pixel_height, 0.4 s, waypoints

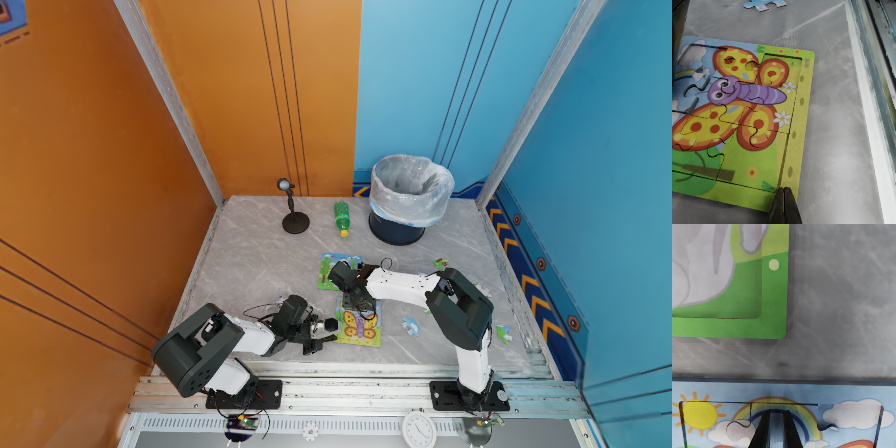R 68 876 379, 1 98 21, 99 1 -11, 7. L -14 878 271, 81 58 5, 6 0 -100, 0. Camera 897, 0 77 64, 100 1 0

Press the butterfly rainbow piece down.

R360307006496501496493 L331342007495498506500
